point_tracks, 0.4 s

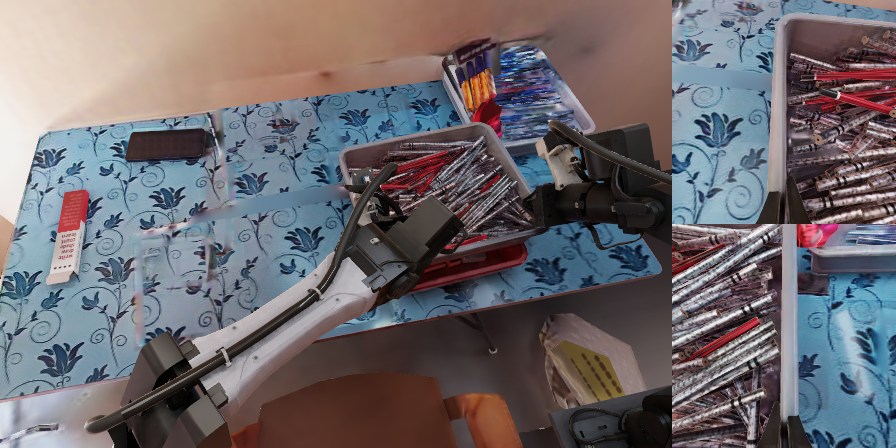R 338 -38 707, -23 -6 97, 96 -16 21, 3. L 52 7 678, -12 -29 95, 96 -26 4, 3. Camera 709, 0 -52 -86
0: (587.4, 203.2, 0.591)
1: (524.5, 203.3, 0.705)
2: (536.0, 201.4, 0.710)
10: (383.8, 254.4, 0.564)
11: (373.6, 226.6, 0.678)
12: (360.2, 230.3, 0.677)

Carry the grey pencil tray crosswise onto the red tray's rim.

0: (580.7, 208.8, 0.604)
1: (521.6, 211.1, 0.719)
2: (531.4, 209.5, 0.723)
10: (382.4, 262.1, 0.578)
11: (370.6, 235.5, 0.693)
12: (359.3, 238.4, 0.691)
